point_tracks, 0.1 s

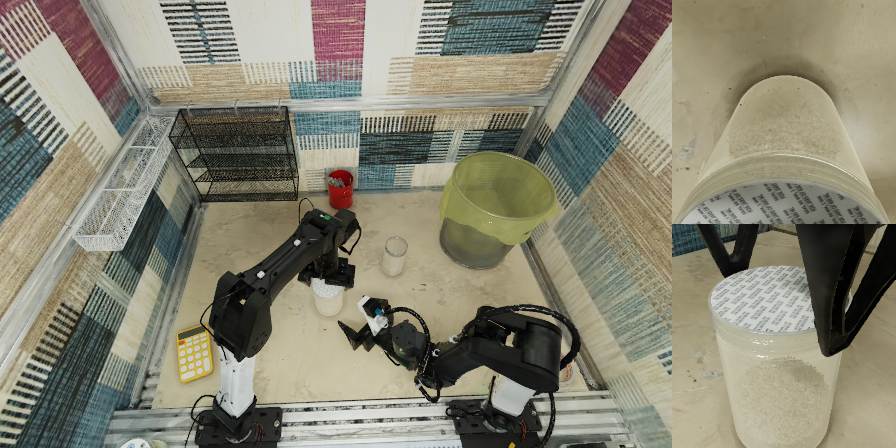R 49 232 847, -69 -41 60, 71 -56 43, 94. L -23 162 861, 1 65 76, 99 11 -10, 94. Camera 905, -2 -62 -78
0: (390.7, 340.6, 0.775)
1: (339.5, 327.1, 0.823)
2: (369.1, 297.7, 0.871)
10: (326.2, 259.3, 0.770)
11: (348.7, 287.3, 0.856)
12: (306.7, 281.8, 0.867)

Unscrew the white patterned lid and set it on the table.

0: (390.7, 340.6, 0.775)
1: (339.5, 327.1, 0.823)
2: (369.1, 297.6, 0.871)
10: (325.8, 261.3, 0.774)
11: (348.9, 287.7, 0.861)
12: (307.3, 282.1, 0.875)
